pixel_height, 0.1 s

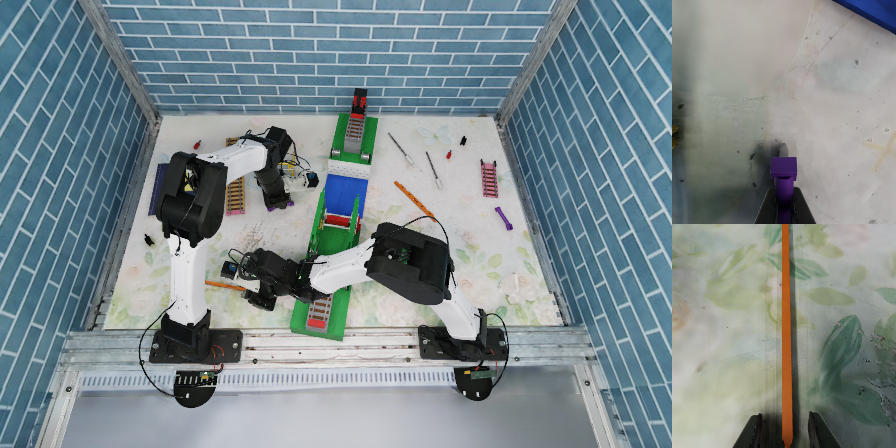R -198 874 304, -69 71 13, 19 1 98, 30. L -131 871 556, 13 99 4, 24 0 -97, 9. Camera 890, 2 87 49, 100 -2 0

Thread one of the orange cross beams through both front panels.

R245289019500500501501 L282204019500500500491
